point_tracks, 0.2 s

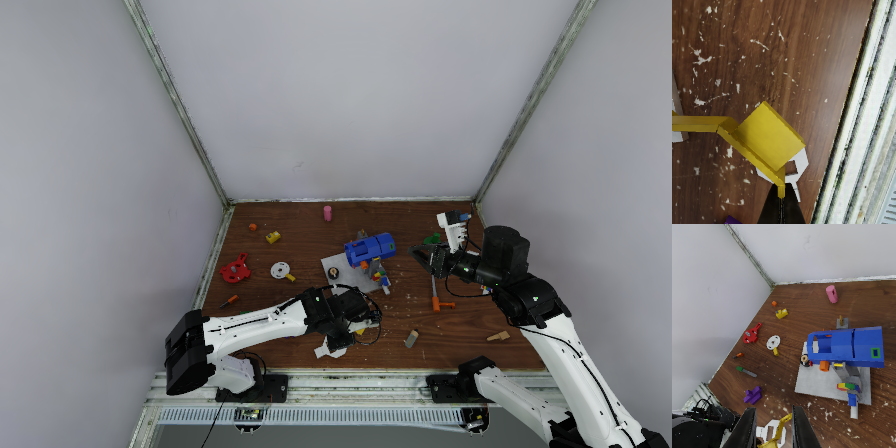R 196 64 653, -68 -23 69, 72 -4 69, 25. L 29 311 764, 28 53 80, 18 78 -59, 4. Camera 910, -2 -64 -77
0: (467.3, 267.0, 0.569)
1: (411.9, 251.4, 0.637)
2: (421.4, 249.3, 0.668)
10: (333.8, 323.2, 0.668)
11: (346.9, 337.6, 0.757)
12: (345.2, 329.1, 0.771)

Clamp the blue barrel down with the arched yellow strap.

0: (454.9, 258.8, 0.574)
1: (401.2, 241.8, 0.636)
2: (410.1, 240.5, 0.669)
10: (328.5, 315.3, 0.644)
11: (347.4, 325.9, 0.735)
12: (344.6, 319.1, 0.747)
